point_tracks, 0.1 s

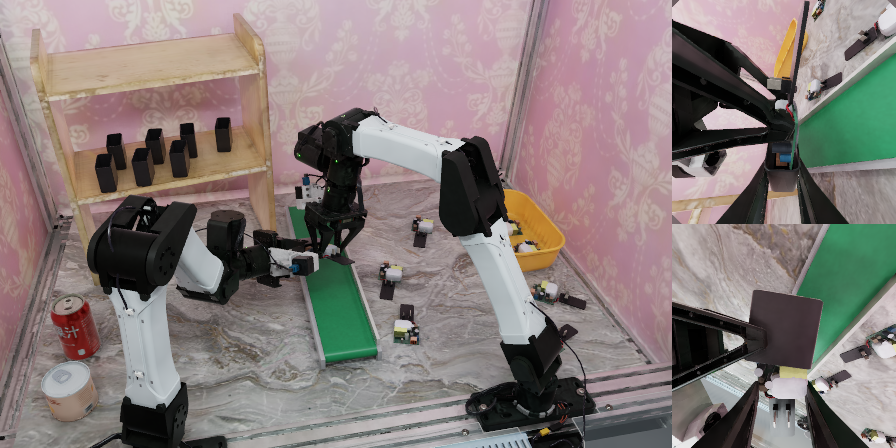R -14 47 1151, -18 88 44, 78 -14 61, 48. L -66 51 1179, 75 -16 64, 5 98 18, 28. Camera 852, 0 -81 -58
0: (340.6, 191.4, 1.098)
1: (314.3, 251.8, 1.130)
2: (342.6, 245.8, 1.172)
10: (249.4, 262.6, 1.102)
11: (302.5, 262.3, 1.183)
12: (301.0, 238.1, 1.174)

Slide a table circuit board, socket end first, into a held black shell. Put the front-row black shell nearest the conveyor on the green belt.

0: (334.7, 195.8, 1.101)
1: (309.6, 253.3, 1.145)
2: (337.5, 248.1, 1.178)
10: (249.4, 262.7, 1.102)
11: (302.4, 260.6, 1.183)
12: (301.1, 239.7, 1.175)
